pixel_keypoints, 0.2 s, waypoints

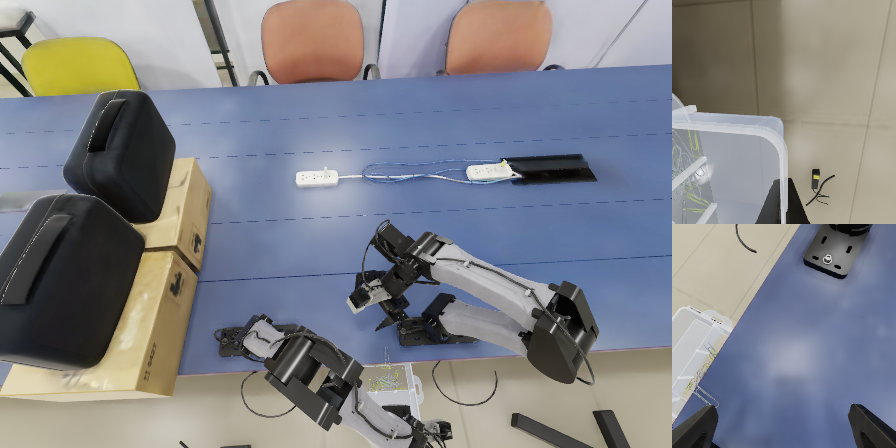R 77 211 747, -52 71 47, -51 -70 50, 92. L 148 487 749, 16 37 92, 6 92 -38, 2. Camera 835, -3 -53 -84

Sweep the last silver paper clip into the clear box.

R558593510547675488510620477 L564813502562799505561788501
